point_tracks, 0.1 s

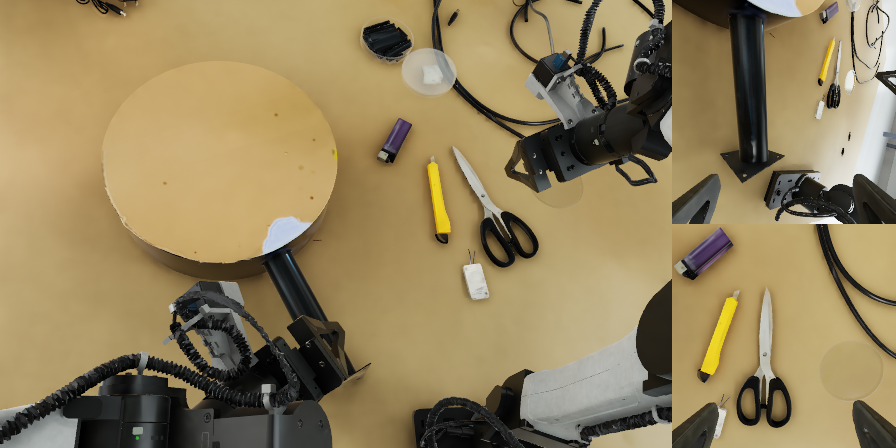R 275 -89 725, -29 9 95, 88 -37 30, 93. L -35 135 555, 40 -21 89, 70 -56 -44, 93. Camera 712, 14 -39 -91
0: (609.4, 135.9, 0.611)
1: (507.5, 172.0, 0.708)
2: (571.7, 144.2, 0.742)
10: (236.7, 416.1, 0.448)
11: (340.5, 328.5, 0.530)
12: (266.8, 378.6, 0.580)

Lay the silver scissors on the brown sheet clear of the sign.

0: (609.3, 136.0, 0.610)
1: (507.3, 172.1, 0.708)
2: (571.9, 144.1, 0.742)
10: (236.9, 417.3, 0.445)
11: (342.7, 329.0, 0.526)
12: (269.1, 380.3, 0.577)
